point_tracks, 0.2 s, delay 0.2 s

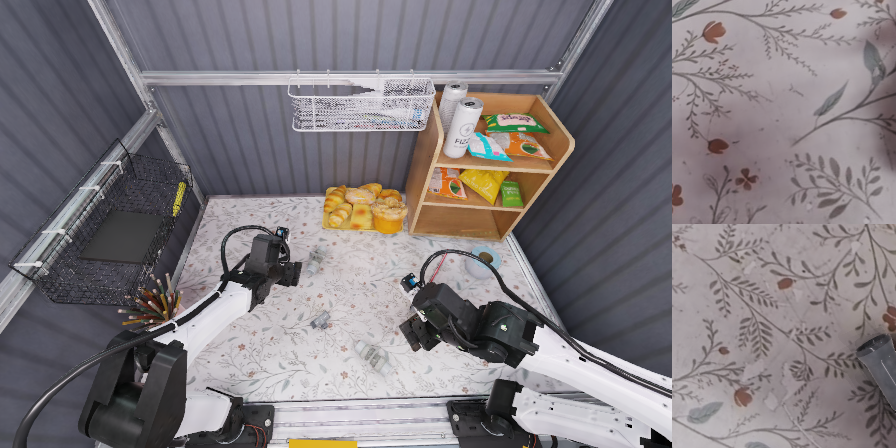R 192 223 655, -20 18 96, 84 -47 26, 85. L -154 116 800, 10 -5 99, 97 22 -9, 84. Camera 791, -1 -64 -77
0: (446.8, 327.3, 0.540)
1: (400.0, 331.1, 0.642)
2: (433.9, 306.2, 0.669)
10: (268.5, 273.9, 0.681)
11: (300.1, 268.4, 0.796)
12: (265.5, 260.2, 0.805)

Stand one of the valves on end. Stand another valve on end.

0: (429.2, 336.9, 0.503)
1: (386.2, 354.2, 0.592)
2: (417.6, 321.8, 0.631)
10: (276.2, 267.1, 0.651)
11: (310.6, 267.3, 0.759)
12: (276.0, 256.9, 0.778)
